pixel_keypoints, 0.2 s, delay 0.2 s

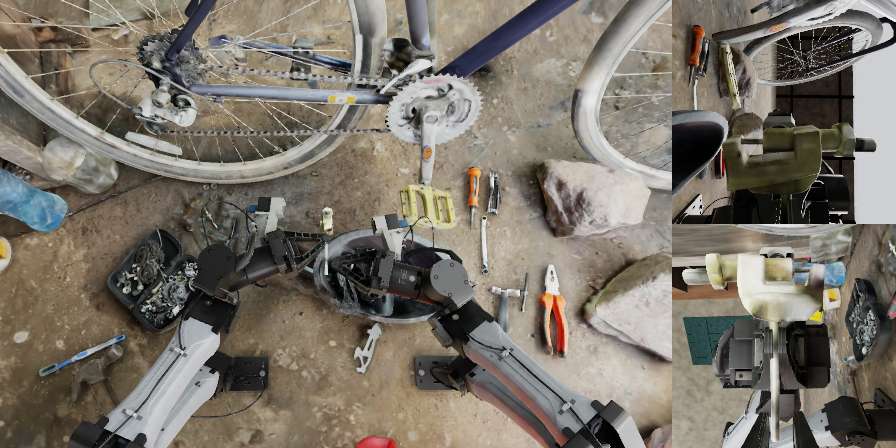R 5 70 679, -97 -24 7, -1 33 95, 15. L -24 29 688, 93 -35 13, 1 -33 -94, 5. Camera 910, 1 -31 -95

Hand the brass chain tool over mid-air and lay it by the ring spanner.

R561578478495541442494554503 L423561503487522508487527500
